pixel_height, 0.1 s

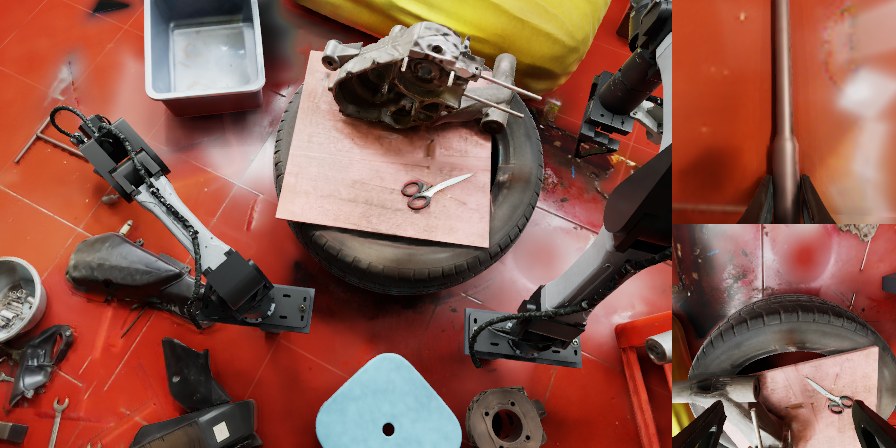R 436 663 428, -1 100 -1, -40 -1 -92, 92. L -597 1062 568, -51 83 23, 43 1 90, 22. Camera 1066, 0 93 36, 100 0 0

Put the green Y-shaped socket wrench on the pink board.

R587132403500500500501 L113169002501498502507
